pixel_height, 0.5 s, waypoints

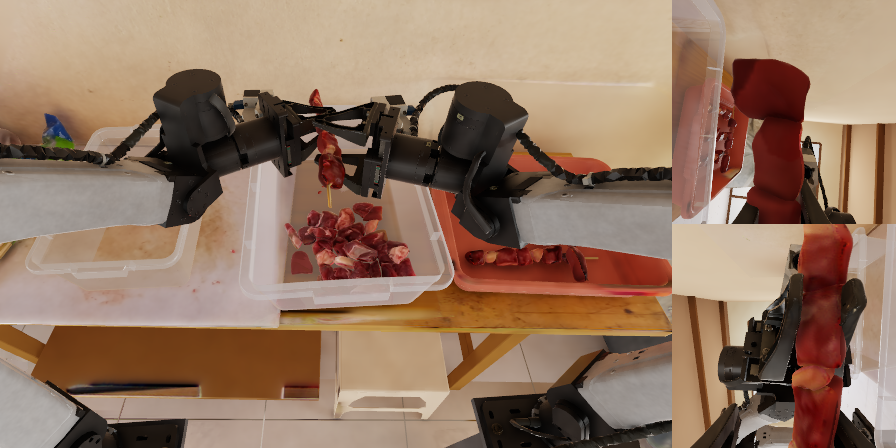R -12 300 363, -96 0 28, 0 100 0, 60. L -8 318 434, 85 6 52, 1 -100 9, 22. Camera 570, 1 79 61, 100 -2 0

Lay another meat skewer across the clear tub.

R432152239501514450501 L240118236467454530478
